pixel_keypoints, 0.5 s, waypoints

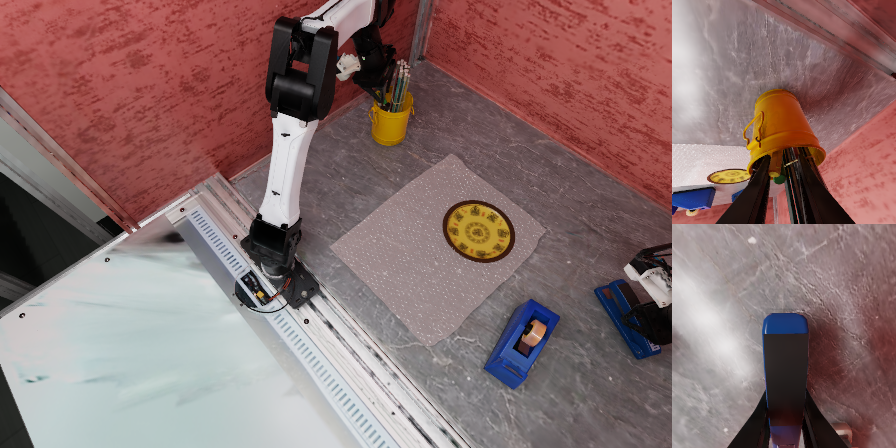R 570 181 695, -5 25 97, 97 -22 11, 26. L 111 -312 870, 32 44 84, 44 -85 28, 29. Camera 738, -2 -49 -87

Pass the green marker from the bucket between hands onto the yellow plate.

R855642503790645504799641500 L534244495550297492544317494
